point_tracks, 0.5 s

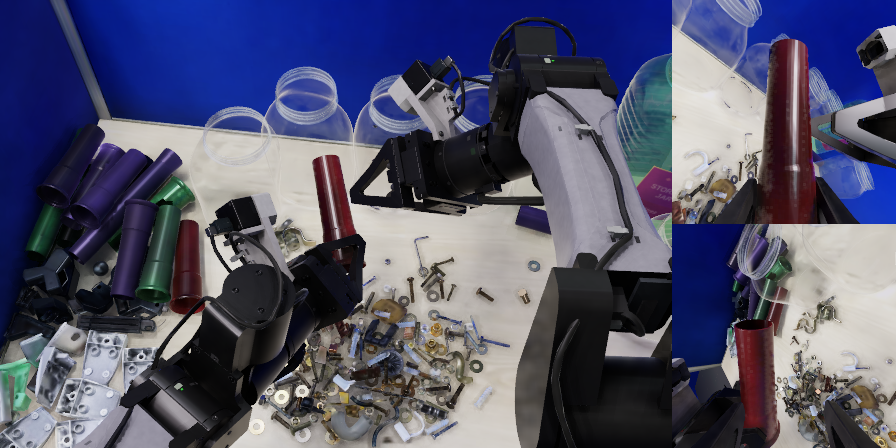R 45 -30 740, -74 25 62, 65 7 75, 59. L 5 29 733, 49 -53 69, 62 -34 -71, 40. Camera 811, 0 -53 -85
0: (480.8, 159.3, 0.665)
1: (355.7, 190.6, 0.710)
2: (402.3, 198.4, 0.769)
10: (276.7, 326.8, 0.650)
11: (359.9, 243.0, 0.711)
12: (323.3, 261.7, 0.754)

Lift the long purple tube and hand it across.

0: (529.5, 158.1, 0.675)
1: (423.8, 210.0, 0.742)
2: (456.7, 201.9, 0.780)
10: (196.9, 338.0, 0.642)
11: (278.1, 266.4, 0.723)
12: (265.7, 271.5, 0.736)
